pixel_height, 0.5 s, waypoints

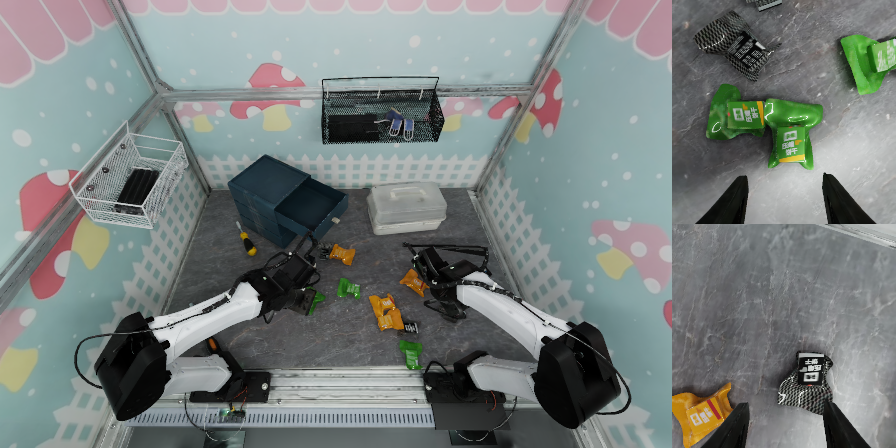R 336 764 350, 47 84 28, 42 7 -90, 54. L -99 774 353, 17 91 39, 91 1 -41, 54. Camera 859, 0 78 63, 100 0 0

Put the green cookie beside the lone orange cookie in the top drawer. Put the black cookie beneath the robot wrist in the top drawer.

R458303090492504497501 L302297087504498498499
